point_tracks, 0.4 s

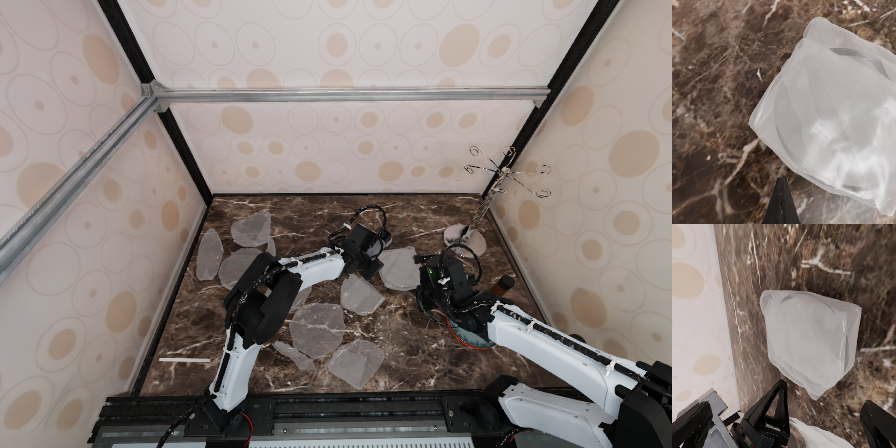R 232 143 759, -12 -15 98, 9 98 16, 99. L 122 127 868, 51 19 84, 63 59 -51, 0. Camera 795, 1 -64 -77
0: (439.9, 291.5, 0.641)
1: (417.7, 254.3, 0.749)
2: (419.6, 294.6, 0.768)
10: (357.6, 260.9, 0.767)
11: (376.1, 265.6, 0.863)
12: (371.8, 261.5, 0.873)

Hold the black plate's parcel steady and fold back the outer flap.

0: (440.8, 289.0, 0.637)
1: (420.9, 249.5, 0.741)
2: (420.6, 289.4, 0.767)
10: (359.0, 254.4, 0.744)
11: (380.5, 257.3, 0.836)
12: (376.1, 253.0, 0.846)
